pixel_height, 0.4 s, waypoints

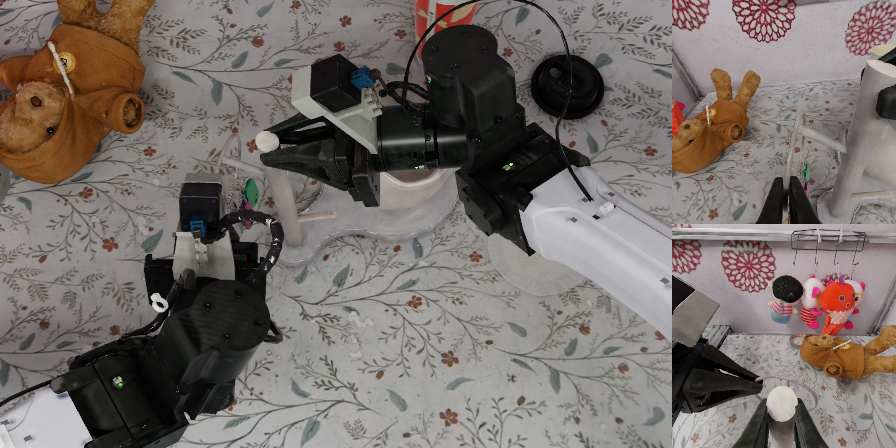R -77 645 329, -98 17 2, 3 0 100, 20. L -141 697 293, -4 27 96, 99 14 0, 4. Camera 893, -3 93 37, 100 4 0

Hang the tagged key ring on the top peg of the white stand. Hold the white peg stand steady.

R276147248500500500495 L234209195503499496496
